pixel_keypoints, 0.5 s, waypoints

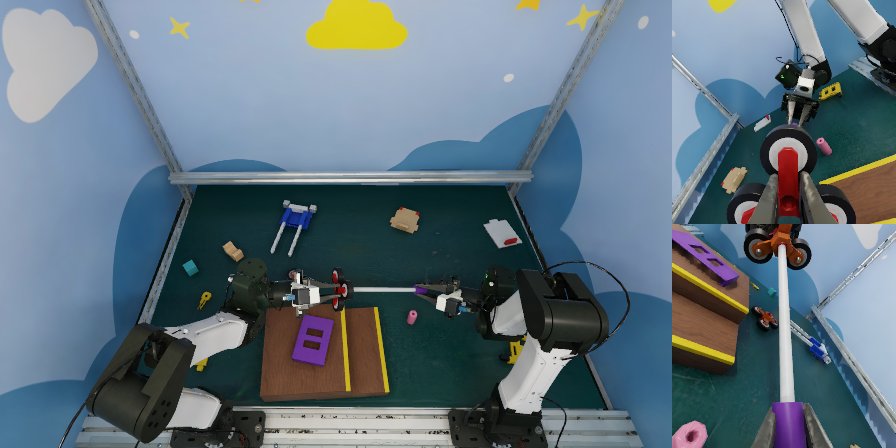R 212 167 874, -96 -16 23, 15 -99 -6, 20. L -2 147 766, 99 -6 9, 7 99 -12, 14. Camera 892, -1 -63 -78

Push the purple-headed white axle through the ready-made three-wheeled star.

R629615492579610484580598485 L446614486501613490500599488
